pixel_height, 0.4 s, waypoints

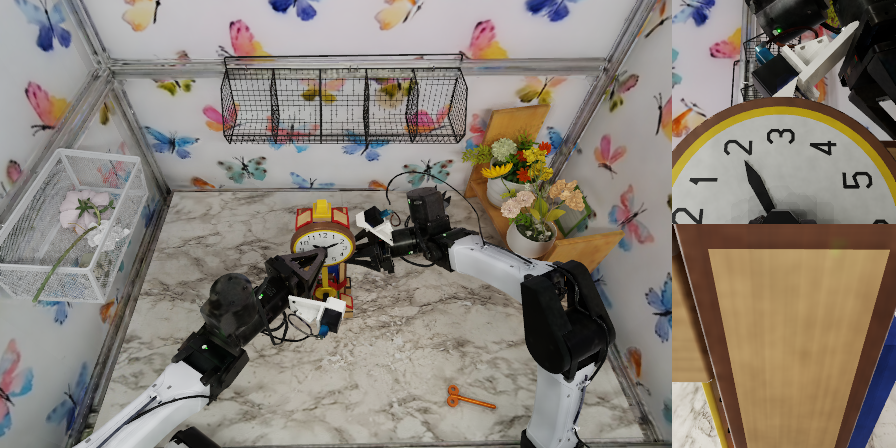R 24 672 494, -96 26 -4, -4 1 100, 31. L -30 564 407, 67 -1 74, 1 100 0, 14. Camera 867, 0 76 65, 100 0 0

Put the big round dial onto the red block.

R346255199502496502484 L316253302499497500486
